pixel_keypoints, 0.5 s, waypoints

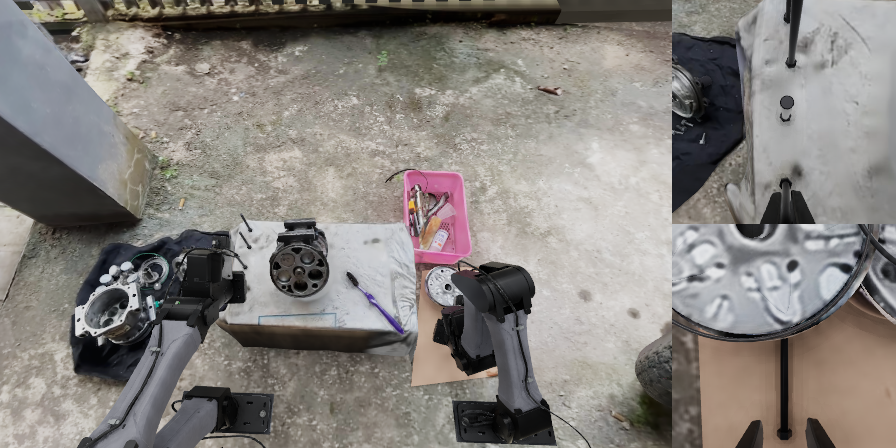R 336 307 1004, 11 -2 99, 96 25 -10, 28. L -248 134 805, 1 -8 100, 100 -3 -1, 7. Camera 1106, -2 -45 -89

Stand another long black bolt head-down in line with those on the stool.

R620673500605649499617655500 L384606521404584518396585518
